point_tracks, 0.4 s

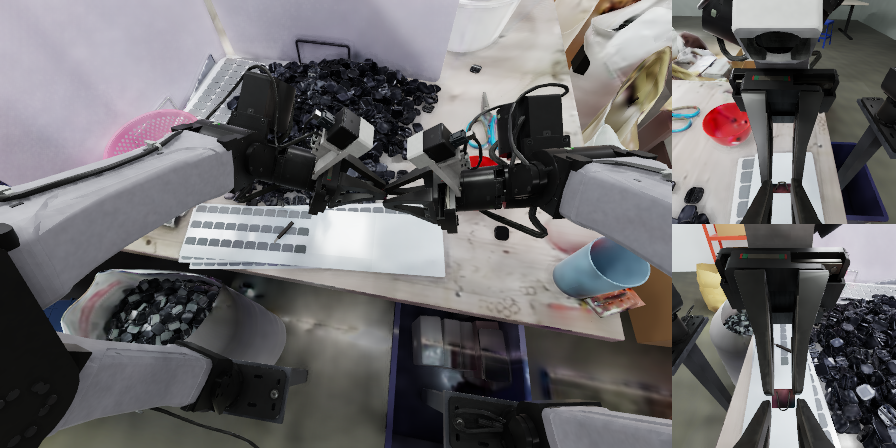R 84 -41 438, -91 5 40, 15 -89 44, 20. L 58 -51 426, 96 22 15, -13 89 -44, 15. Camera 553, -8 -44 -90
0: (481.8, 188.6, 0.390)
1: (391.2, 208.0, 0.430)
2: (393.0, 185.2, 0.447)
10: (294.6, 168.0, 0.408)
11: (375.3, 199.0, 0.418)
12: (377.1, 178.9, 0.434)

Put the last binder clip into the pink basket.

0: (484.0, 189.2, 0.391)
1: (394.3, 210.8, 0.435)
2: (395.7, 187.0, 0.452)
10: (272.1, 162.6, 0.406)
11: (352.8, 194.9, 0.421)
12: (354.8, 177.1, 0.437)
